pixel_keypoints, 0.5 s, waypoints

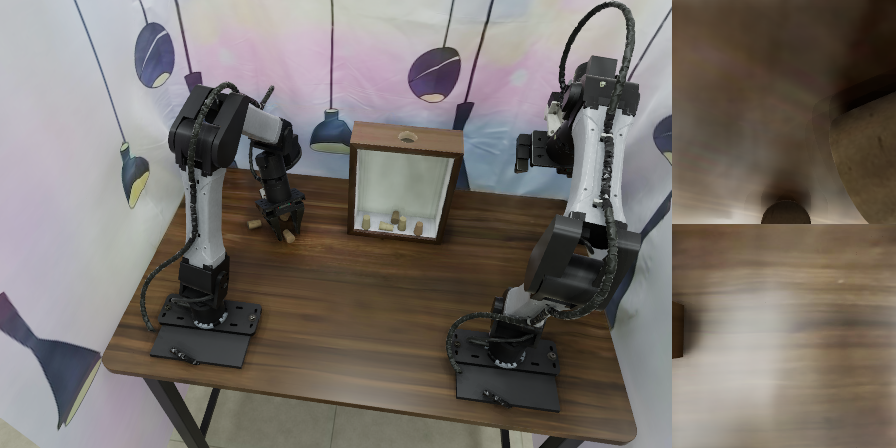R 383 -100 893, 5 28 96, 99 10 -8, 91. L -111 20 1123, 18 89 41, 88 -34 34, 43. Camera 860, 0 -68 -73

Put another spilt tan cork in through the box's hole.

R733377500674416500739424500 L441446506467510507439525507
